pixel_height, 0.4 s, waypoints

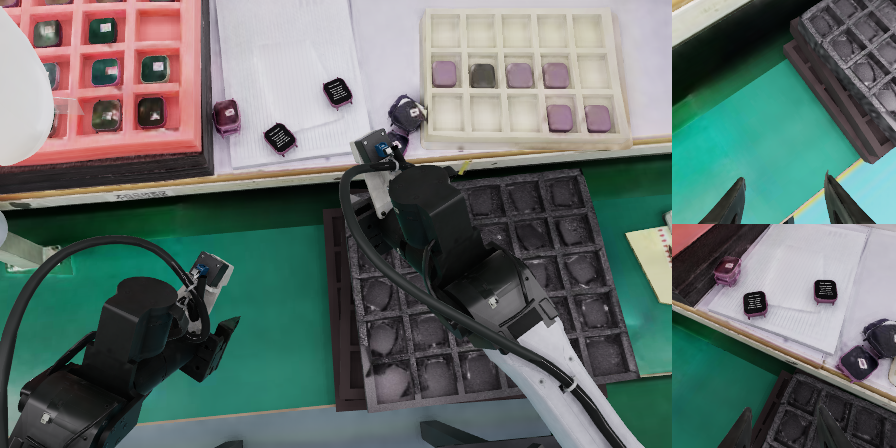R 38 616 236, -41 61 67, 86 2 51, 44. L -162 682 88, 31 83 47, 86 -3 -51, 54. Camera 949, 0 95 30, 100 0 0

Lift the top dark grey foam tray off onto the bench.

R493222319485526494499 L333308218503553495501
